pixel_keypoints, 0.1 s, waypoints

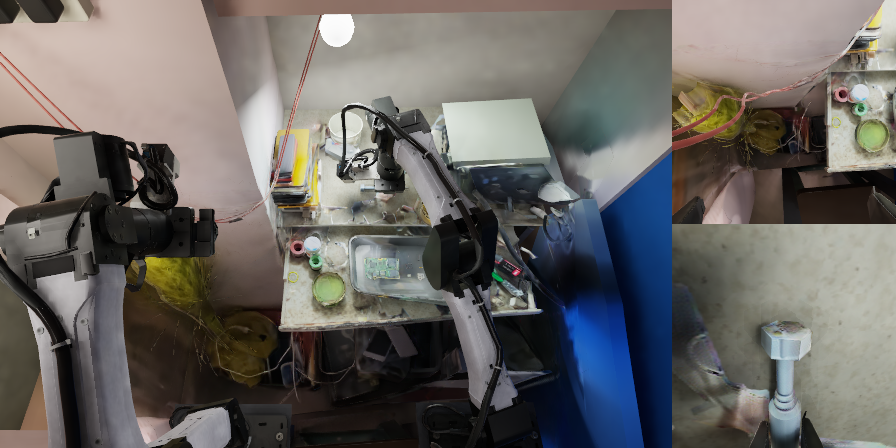R 118 -90 913, 2 31 95, 2 -95 31, 16. L -232 12 578, 4 1 100, 100 0 -4, 92. Camera 784, -2 -47 -88

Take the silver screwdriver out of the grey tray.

R555409498549465492549421505 L303513500
